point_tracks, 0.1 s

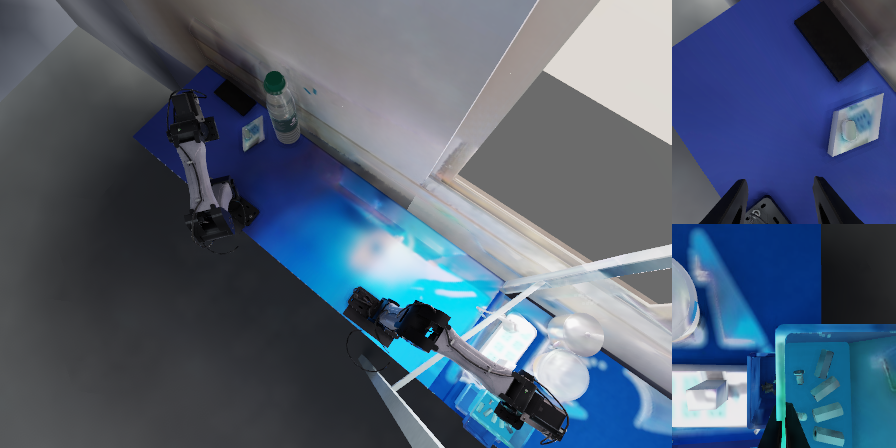R 470 492 1070, 30 56 78, -63 73 -28, 3. L -414 -292 1271, -13 -24 96, 97 -25 7, 49. Camera 1348, 0 -24 -97
0: (516.5, 400.5, 0.977)
1: (516.3, 406.7, 1.073)
2: (512.0, 414.1, 1.067)
10: (196.6, 131.6, 1.156)
11: (215.1, 128.3, 1.274)
12: (193.3, 133.4, 1.269)

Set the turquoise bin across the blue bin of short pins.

0: (517.3, 403.0, 0.980)
1: (515.9, 410.2, 1.076)
2: (512.1, 416.6, 1.070)
10: (196.6, 131.6, 1.156)
11: (215.0, 128.3, 1.274)
12: (193.1, 133.5, 1.269)
